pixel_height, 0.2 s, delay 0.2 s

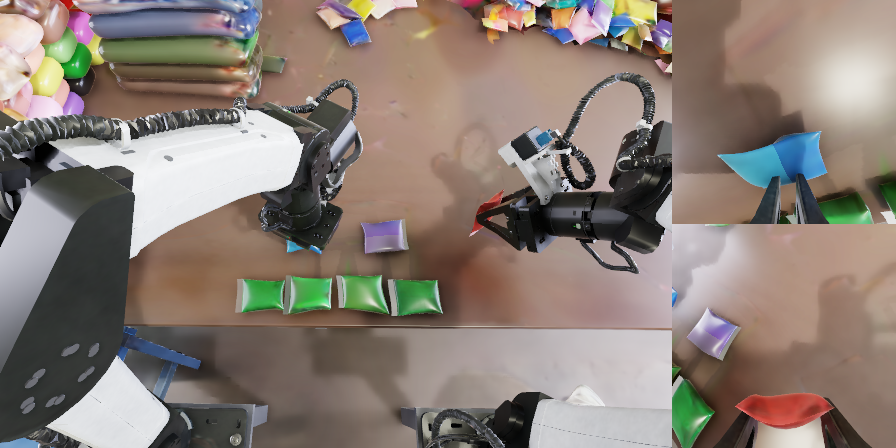R 239 485 247, -52 75 42, 78 21 59, 44. L -47 536 224, 0 100 0, 89 0 -45, 12. Camera 565, 0 91 42, 100 0 0

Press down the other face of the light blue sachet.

R477220093544495525495 L302251003492500504499
